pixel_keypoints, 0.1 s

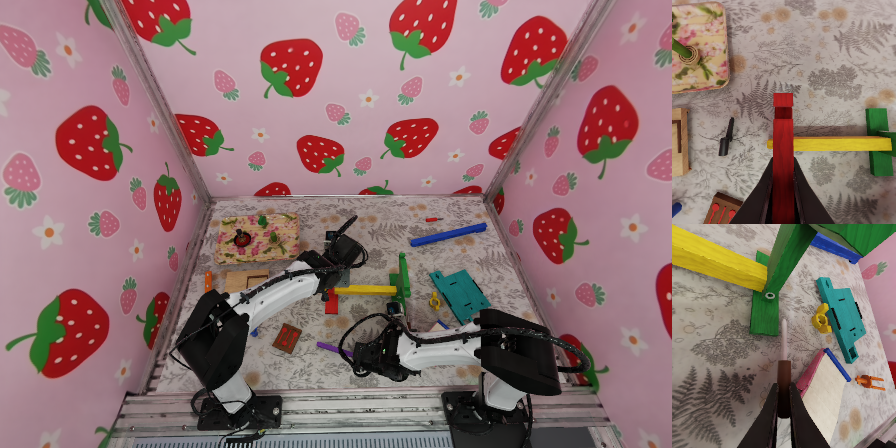R 204 309 837, 37 -7 93, 89 -26 -38, 13. L -12 144 864, 3 14 99, 100 2 -3, 16. Camera 893, 0 -63 -78

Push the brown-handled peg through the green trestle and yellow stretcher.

R561690518565659512572657518 L494576500499574500493573500
